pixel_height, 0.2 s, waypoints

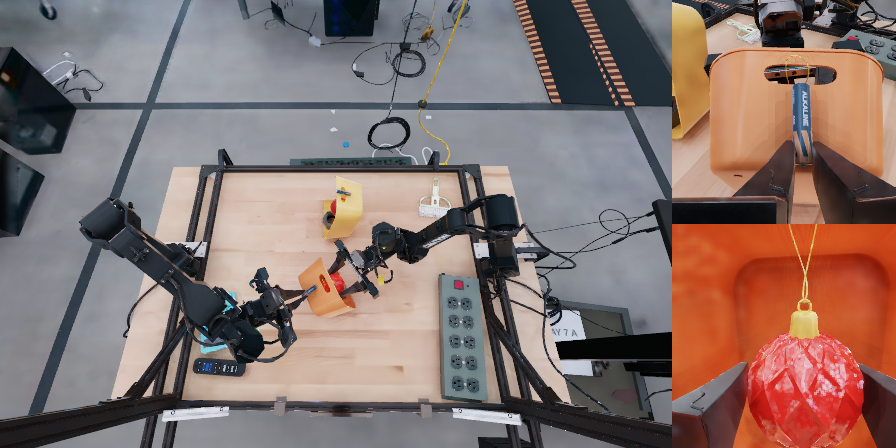R -15 808 183, -82 16 -55, -55 7 83, 57. L -91 739 141, 79 45 42, 47 -1 -88, 9. Camera 924, -1 91 41, 100 1 0

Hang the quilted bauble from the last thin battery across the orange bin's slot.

R334285119500500500459 L302296186500500500491
